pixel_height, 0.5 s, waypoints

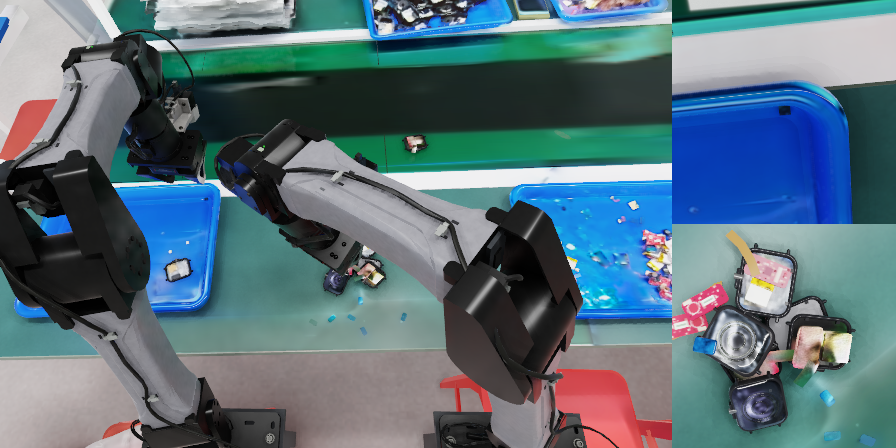R -22 572 257, 26 96 14, 79 -13 -60, 55. L -285 590 403, -1 100 5, 100 1 -9, 51. Camera 702, -4 89 46, 100 5 0

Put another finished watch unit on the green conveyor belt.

R354251110472419513501 L186176112500500500501
